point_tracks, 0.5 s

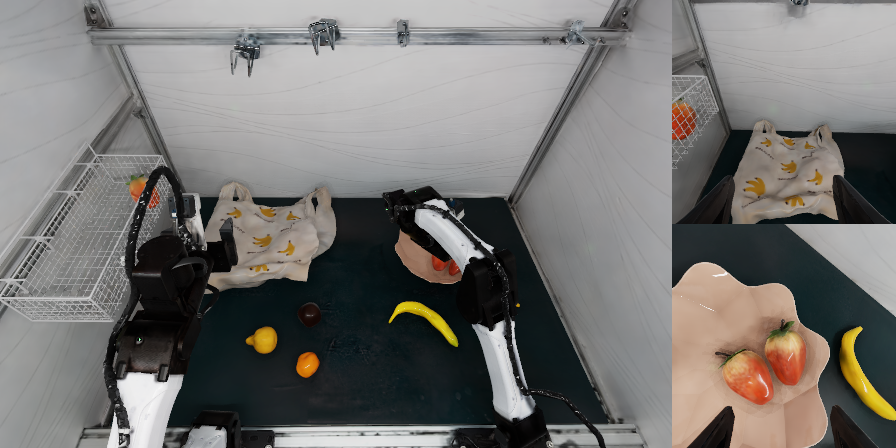R 296 65 960, 64 36 68, 53 42 -73, 68. L -231 2 647, -3 -63 77, 100 -1 2, 71. Camera 902, 1 -65 -76
0: (424.3, 232.8, 0.879)
1: (433.3, 240.7, 0.992)
2: (458.0, 256.1, 0.928)
10: (190.5, 274.0, 0.554)
11: (234.7, 224.9, 0.648)
12: (184.3, 225.6, 0.646)

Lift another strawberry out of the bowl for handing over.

0: (431.0, 233.5, 0.906)
1: (437.2, 241.6, 1.021)
2: (461.8, 256.8, 0.958)
10: (190.5, 273.9, 0.554)
11: (234.7, 224.9, 0.648)
12: (184.3, 225.6, 0.646)
